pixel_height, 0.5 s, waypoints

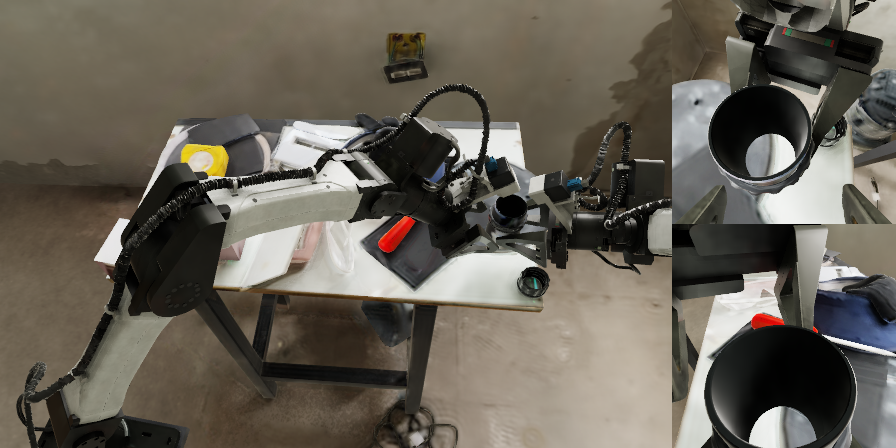R 214 633 423, -91 28 30, 31 0 95, 49. L 175 612 412, 80 61 0, 2 -3 -100, 72. Camera 710, -7 82 57, 100 9 0

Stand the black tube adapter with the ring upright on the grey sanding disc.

R508214077500517500490 L441207128501473509501
